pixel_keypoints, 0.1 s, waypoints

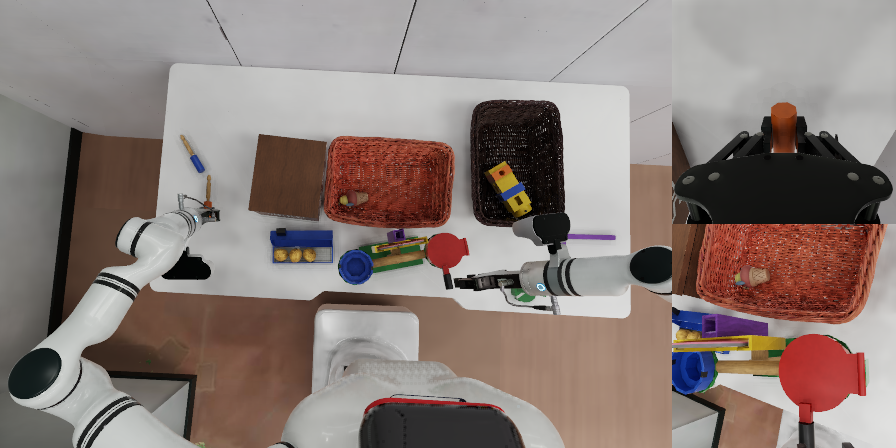R 265 114 760, -48 16 86, 86 -11 50, 32. L -309 -29 902, -5 -17 98, -100 -2 -6, 18. Camera 955, -1 -8 -100

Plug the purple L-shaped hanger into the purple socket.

R702582501636589497654580502 L355494499368481500376482499
